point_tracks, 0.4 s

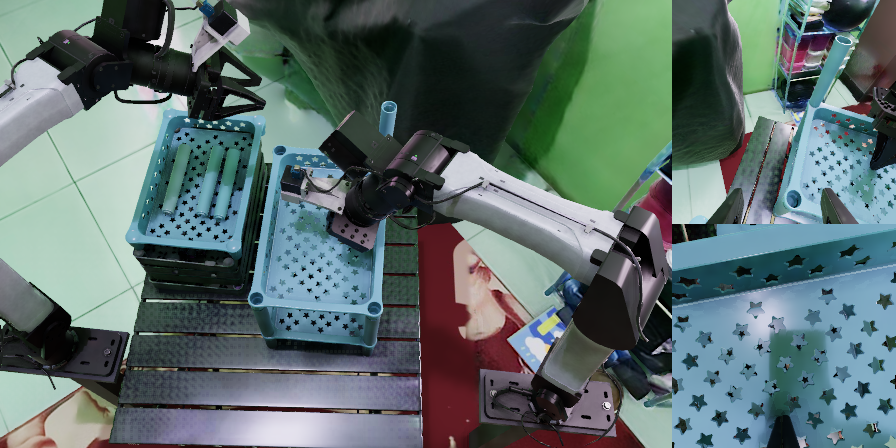R -4 7 860, -43 32 84, 27 -85 46, 0. L -116 -189 820, 88 13 46, 19 79 -58, 50. Camera 950, 1 -48 -88
0: (371.9, 199.6, 0.759)
1: (331.3, 234.2, 0.855)
2: (334.9, 222.8, 0.865)
10: (169.3, 70.8, 0.766)
11: (257.1, 108.0, 0.800)
12: (251.9, 76.0, 0.841)

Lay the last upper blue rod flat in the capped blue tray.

0: (380.2, 211.2, 0.772)
1: (343.1, 247.0, 0.869)
2: (346.5, 235.8, 0.879)
10: (231.4, 66.6, 0.779)
11: (314.7, 105.4, 0.776)
12: (321.4, 65.7, 0.808)
